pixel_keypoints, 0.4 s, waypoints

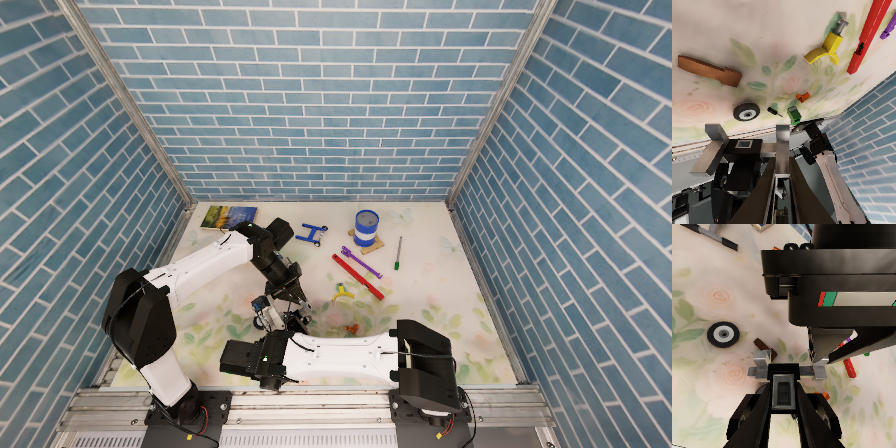R -119 254 656, -3 -11 99, 83 -56 -4, 25. L -96 206 688, 53 76 38, 83 -56 -4, 14. Camera 801, 1 -64 -77

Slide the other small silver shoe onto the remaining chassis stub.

R446686499453647499459641499 L433572503463615502457621501
